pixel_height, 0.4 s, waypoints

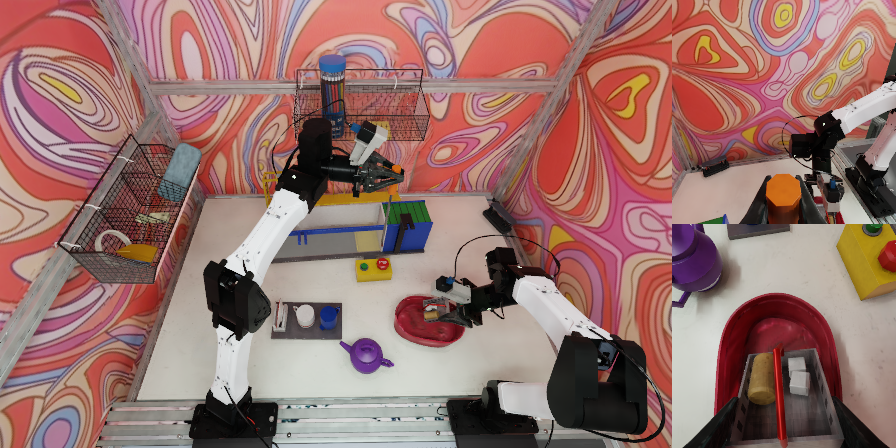R 281 777 355, -63 77 13, 20 -1 98, 60. L 130 438 494, 99 0 -17, -17 0 -99, 17. Camera 891, 0 77 64, 100 0 0

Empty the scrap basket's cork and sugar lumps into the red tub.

R444311113497500501496 L398175452500500500483
